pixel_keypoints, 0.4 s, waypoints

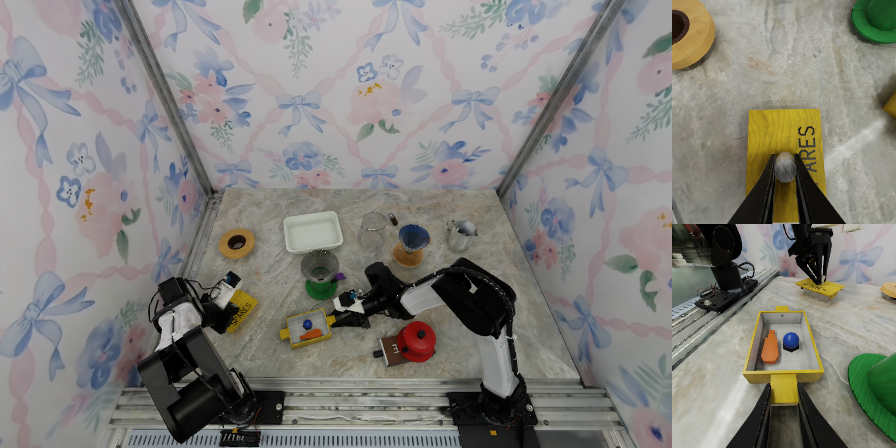R -4 276 878, -90 43 13, -28 -75 60, 26. L -294 241 871, 28 12 95, 85 43 -30, 18. Camera 879, 1 -63 -78

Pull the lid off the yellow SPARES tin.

R536619499499648509497638491 L370641507401634509396629503
